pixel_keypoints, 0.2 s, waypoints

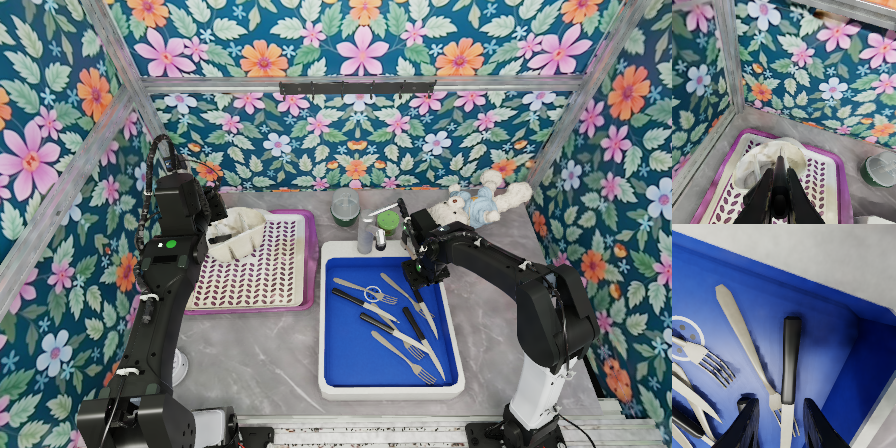R 211 150 930, -6 49 87, 95 -24 20, 32. L -288 -65 767, -19 -47 86, 95 -30 4, 10. Camera 892, -1 -63 -78

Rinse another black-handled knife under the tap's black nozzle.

R594558504576592502591586498 L359493500372453500363457500
